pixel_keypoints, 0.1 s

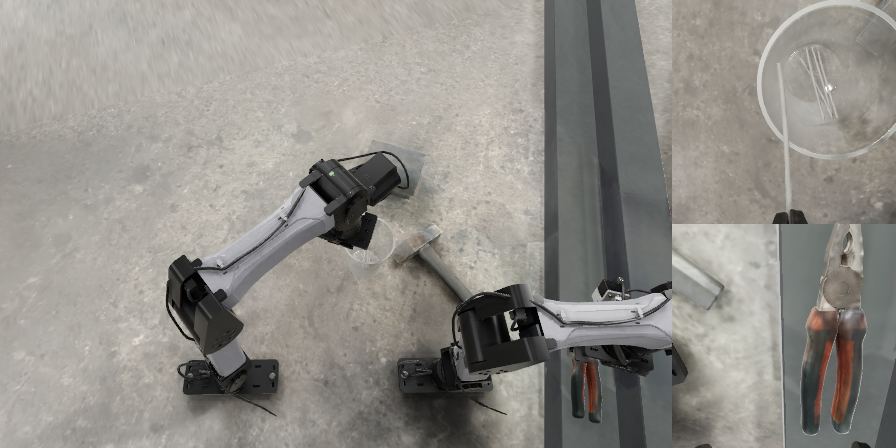R 464 237 739, 4 48 87, 97 20 -15, 64. L 22 25 803, 6 29 96, 94 30 -15, 2. Camera 952, 1 -47 -88

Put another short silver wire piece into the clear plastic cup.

R792671500727684501780703499 L526492538526531527519527525
